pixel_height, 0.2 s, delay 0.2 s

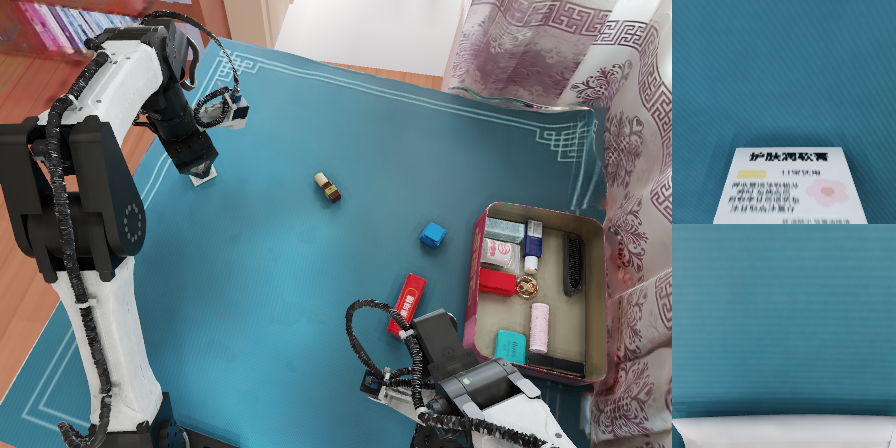R 146 683 17, 7 100 -3, 35 1 93, 81. L -245 657 427, 0 100 0, 54 0 -84, 63. Camera 699, 0 91 42, 100 0 0

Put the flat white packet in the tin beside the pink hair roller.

R440417018500500500491 L195159042500500500491
